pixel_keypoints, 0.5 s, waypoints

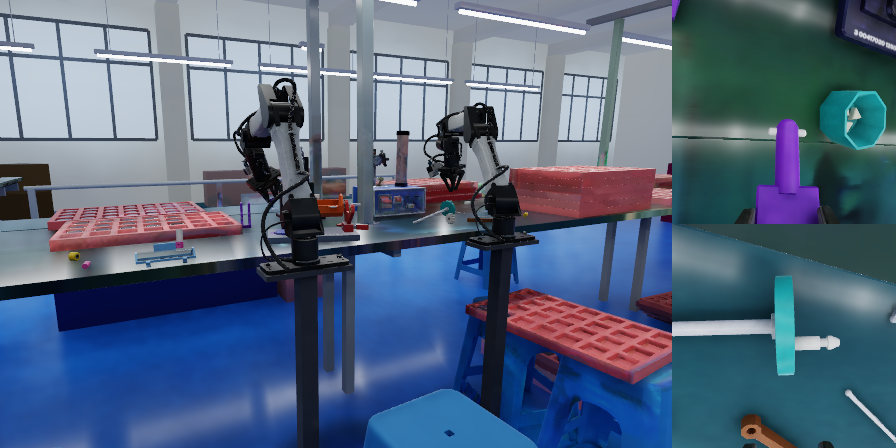R 464 -143 1674, 12 95 28, 74 -27 62, 27. L -218 -89 1419, 19 72 66, 73 -56 40, 27. Camera 288, 0 -98 -18

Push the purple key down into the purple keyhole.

R615402500613448502618445498 L420412474438457459434462463
